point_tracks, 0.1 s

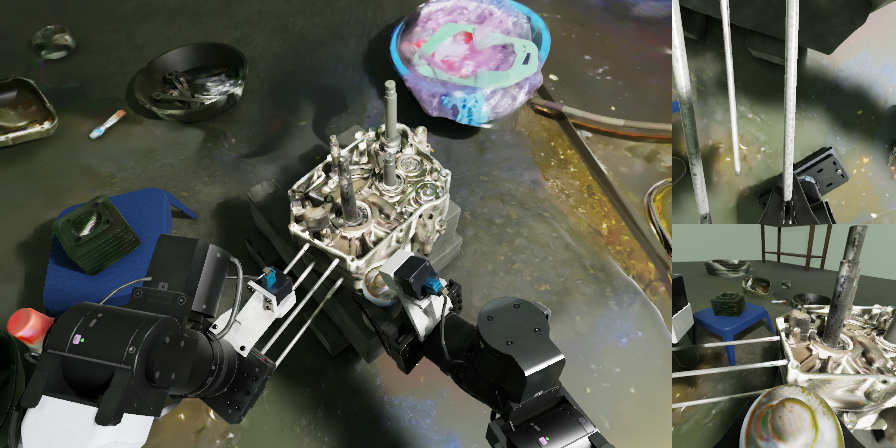R 47 76 543, -68 -45 58, 70 -64 32, 46. L -99 177 534, 25 37 90, 80 44 -40, 5. Camera 738, -8 -58 -81
0: (458.2, 347.6, 0.474)
1: (355.9, 306.4, 0.533)
2: (392.7, 268.7, 0.554)
10: (199.2, 363.9, 0.426)
11: (259.7, 379.3, 0.529)
12: (244.5, 367.2, 0.539)

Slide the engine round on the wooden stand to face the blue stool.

0: (450.1, 348.3, 0.462)
1: (351.5, 299.3, 0.517)
2: (362.4, 285.2, 0.525)
10: (186.5, 349.6, 0.415)
11: (249.8, 351.9, 0.524)
12: (236.8, 342.6, 0.531)
